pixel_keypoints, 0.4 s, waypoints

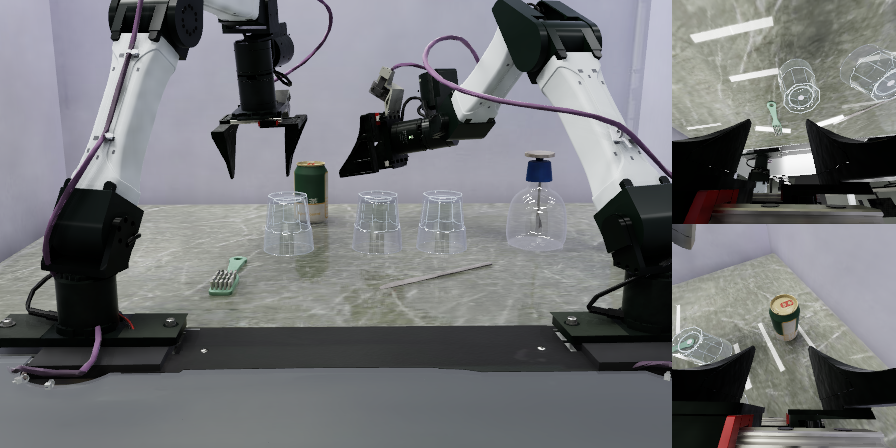R 36 -106 1253, -88 10 46, 45 -16 88, 86. L -121 -89 1094, 7 93 35, 99 -2 -12, 86. Camera 303, 0 -97 -23

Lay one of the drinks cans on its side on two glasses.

R579418503507439508532426505 L407287491451396496385402499
